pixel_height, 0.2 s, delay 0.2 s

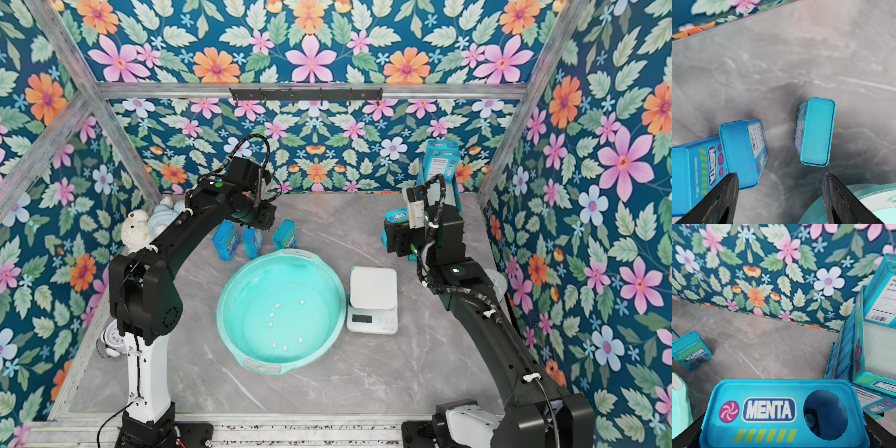R 154 623 509, -24 43 87, 96 -2 28, 79. L -202 736 613, 15 87 47, 95 1 -32, 61. Camera 905, 0 78 63, 100 0 0

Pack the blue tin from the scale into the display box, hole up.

R426201327498517501490 L278221142493512502499
